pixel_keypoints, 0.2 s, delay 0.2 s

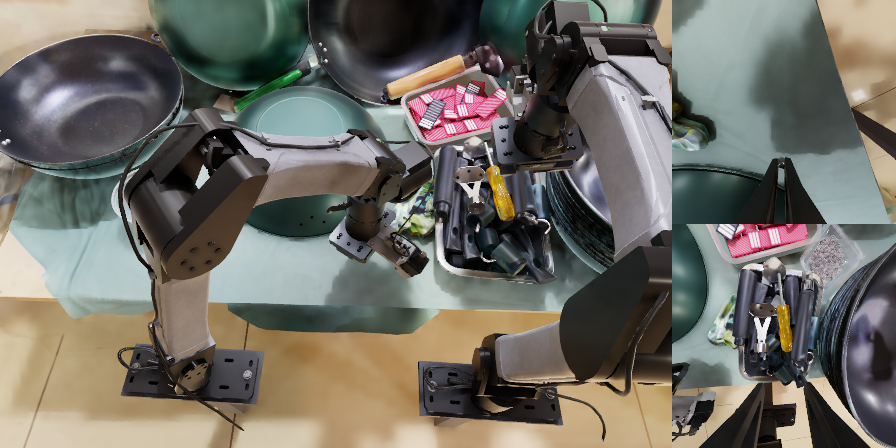R 269 -84 629, 15 29 94, 99 -7 -14, 43. L 41 48 754, -1 51 86, -58 70 -42, 8. Camera 711, -1 -50 -86

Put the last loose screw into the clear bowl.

R707352500658417501707411500 L526478468518541474526527471
